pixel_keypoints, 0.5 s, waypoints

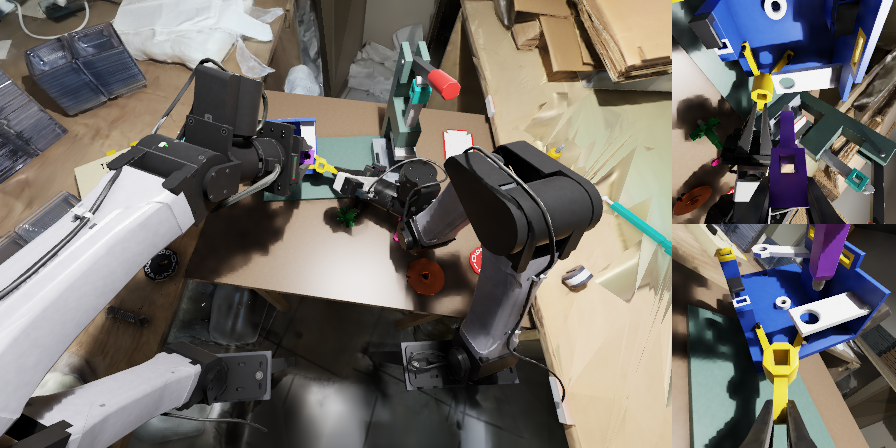R 6 -113 627, -84 -45 31, 35 -88 -32, 10. L -56 -117 491, 45 -24 86, 14 -93 -34, 24. Camera 599, 1 -41 -91

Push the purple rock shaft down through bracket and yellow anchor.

R548439491496420496499407500 L420404500468390509468408492
